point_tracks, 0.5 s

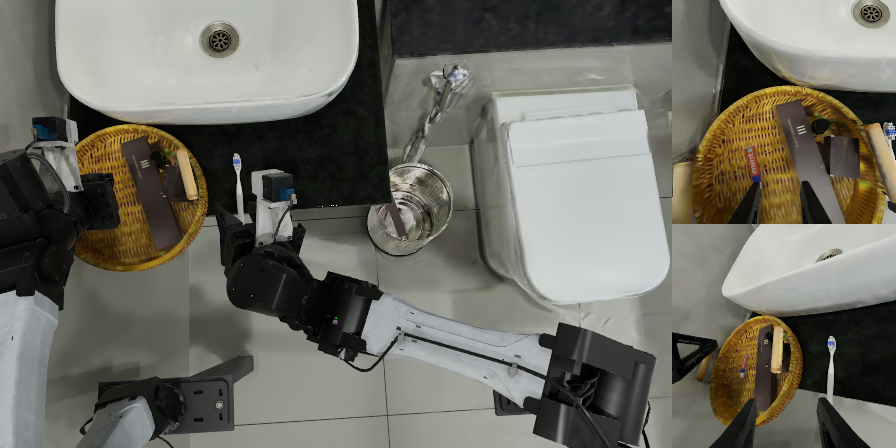R -135 -15 696, -55 -61 57, 79 -18 58, 45. L -337 -60 719, -6 -46 88, 100 -7 3, 30. Camera 837, 0 -18 -98
0: (280.4, 271.1, 0.628)
1: (215.2, 216.7, 0.677)
2: (258.4, 208.9, 0.715)
10: (61.2, 220.1, 0.613)
11: (114.8, 180.1, 0.720)
12: (78.9, 182.4, 0.719)

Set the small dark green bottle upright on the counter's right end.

0: (239.0, 256.6, 0.662)
1: (183.9, 204.4, 0.716)
2: (227.7, 198.8, 0.752)
10: (67.3, 219.9, 0.604)
11: (130.5, 169.8, 0.698)
12: (94.5, 165.4, 0.700)
